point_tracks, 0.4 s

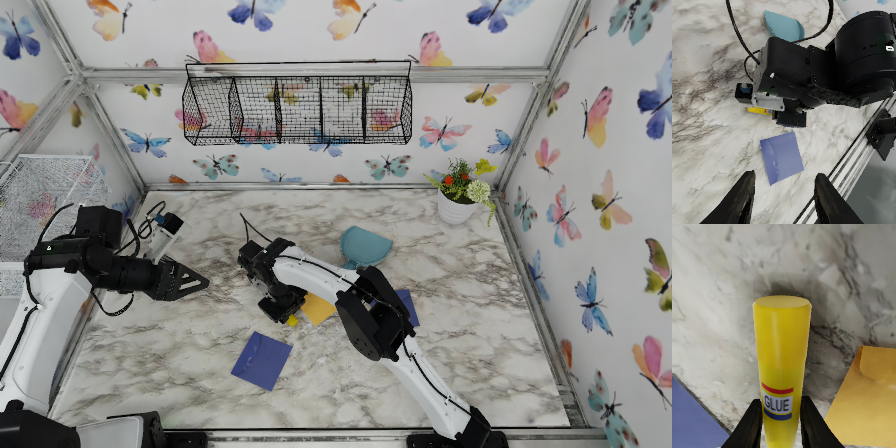R -120 224 929, 1 64 77, 67 -57 48, 24. L -267 107 727, 68 19 71, 70 14 -70, 40. Camera 876, 0 -64 -77
0: (281.4, 290.5, 0.837)
1: (280.5, 321.6, 0.918)
2: (293.6, 309.2, 0.939)
10: (130.3, 273.7, 0.642)
11: (203.8, 283.7, 0.706)
12: (190.3, 276.1, 0.748)

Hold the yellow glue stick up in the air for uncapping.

0: (280.0, 282.7, 0.810)
1: (282.8, 311.8, 0.897)
2: (288.9, 306.1, 0.907)
10: (130.4, 273.6, 0.642)
11: (203.8, 283.7, 0.706)
12: (190.2, 276.1, 0.748)
